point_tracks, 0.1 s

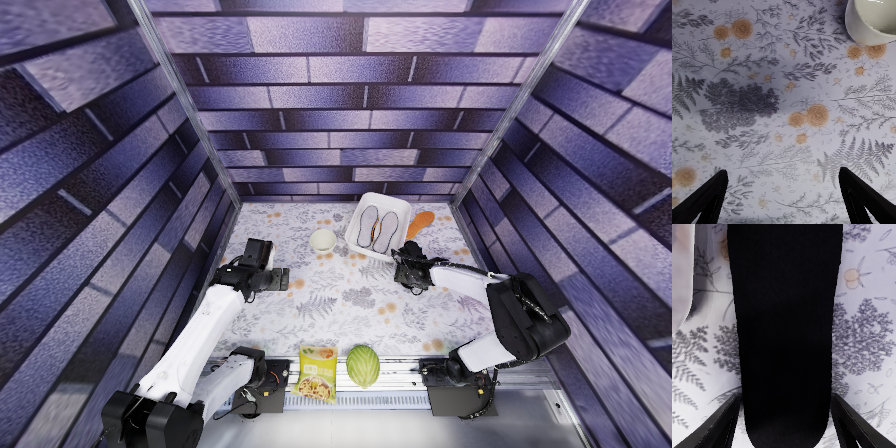R 290 219 834, 11 33 94, 95 24 -19, 75. L -215 184 695, 0 25 97, 100 1 0, 93. Camera 798, 0 -64 -77
0: (415.7, 275.6, 0.721)
1: (396.3, 275.1, 0.843)
2: (420.4, 281.9, 0.825)
10: (259.0, 279.1, 0.579)
11: (288.8, 279.2, 0.695)
12: (255.0, 278.9, 0.696)

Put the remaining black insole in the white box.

0: (415.3, 276.6, 0.724)
1: (396.7, 277.1, 0.844)
2: (419.3, 283.2, 0.827)
10: (259.0, 279.0, 0.579)
11: (288.9, 279.1, 0.695)
12: (254.9, 278.8, 0.696)
